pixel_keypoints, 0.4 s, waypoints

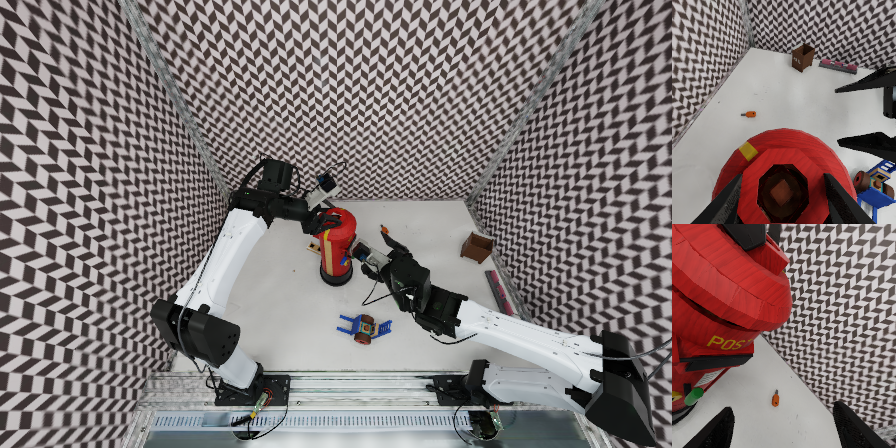R 108 55 634, -28 -59 75, 62 -71 -34, 71. L -6 -23 625, 83 13 55, 29 73 -62, 55. Camera 797, -1 -63 -78

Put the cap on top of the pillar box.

R559579500527547502551510498 L457477503499494524496481483
